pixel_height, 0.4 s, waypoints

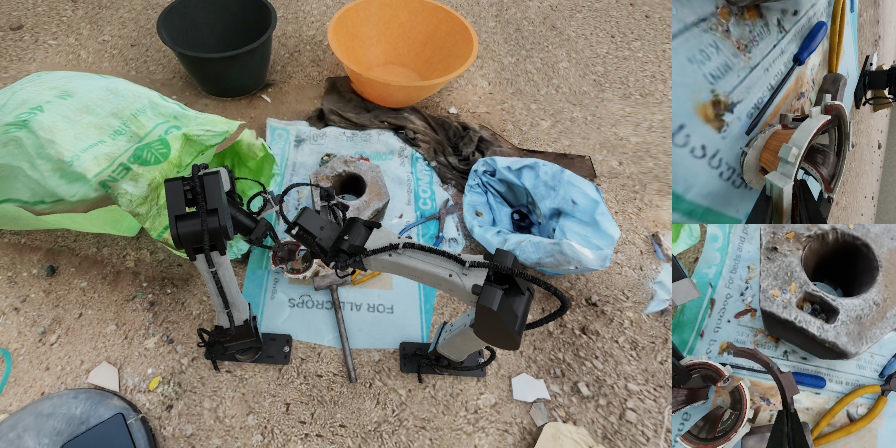R 6 732 395, -5 77 64, 99 -6 14, 2. L -130 839 410, 74 59 -32, 44 -78 -44, 17. Camera 894, 2 87 50, 100 -2 0

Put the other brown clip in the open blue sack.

R359216201507531497498 L277248055497500502523
